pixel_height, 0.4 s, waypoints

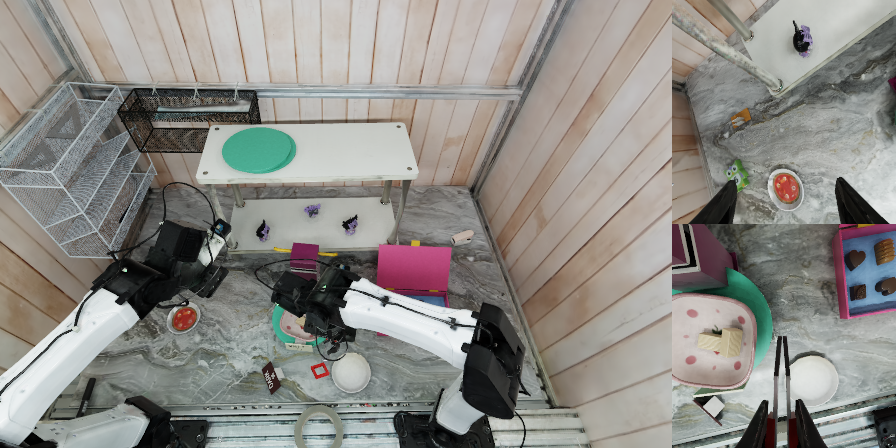R 7 730 307, 8 96 28, 98 -2 -22, 19. L -277 655 414, -1 76 65, 83 37 -42, 69. Camera 882, 1 78 63, 100 -1 0

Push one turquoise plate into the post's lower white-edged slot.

R357314152499478505494 L212246262519513517501
